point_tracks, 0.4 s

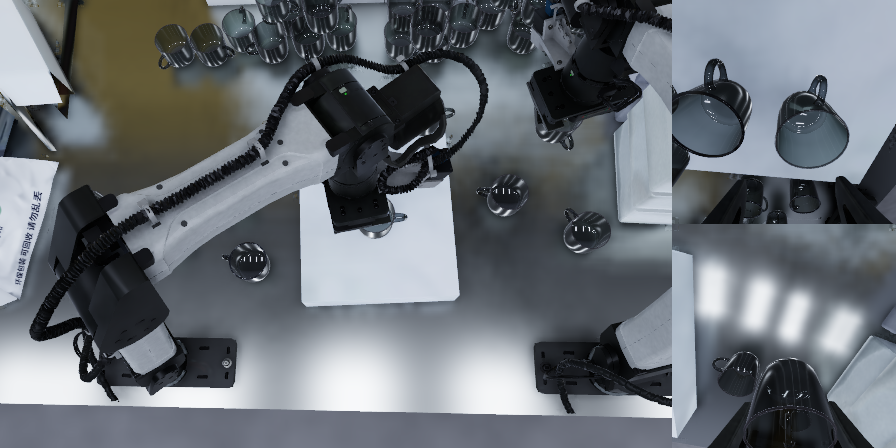R 293 -141 755, 7 25 97, 95 -30 1, 52. L 25 -32 748, 7 25 96, 19 95 -26, 63. Camera 851, -7 -25 -96
0: (594.4, 69.2, 0.639)
1: (534.7, 123.9, 0.755)
2: (587.1, 107.5, 0.756)
10: (351.6, 166.8, 0.632)
11: (361.7, 229.8, 0.737)
12: (349.0, 169.8, 0.759)

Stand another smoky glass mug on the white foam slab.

0: (483.3, 105.4, 0.640)
1: (460.4, 167.6, 0.750)
2: (473.6, 125.4, 0.763)
10: (230.5, 146.6, 0.639)
11: (263.4, 213.5, 0.743)
12: (241.8, 150.6, 0.766)
